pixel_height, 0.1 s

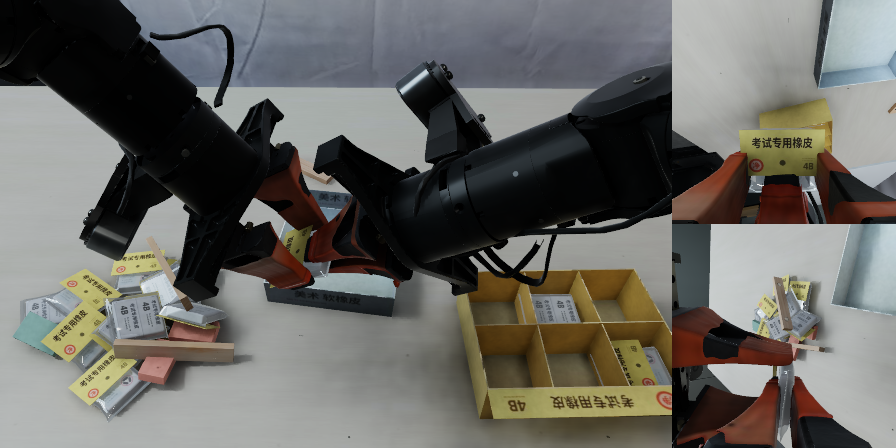R -10 320 295, -77 60 21, 62 78 3, 6. L -30 321 298, 60 80 -3, 20 -12 97, 45. Camera 476, -1 71 71, 100 1 0

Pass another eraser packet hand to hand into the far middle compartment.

R330252155501498499494 L294249154499502501537
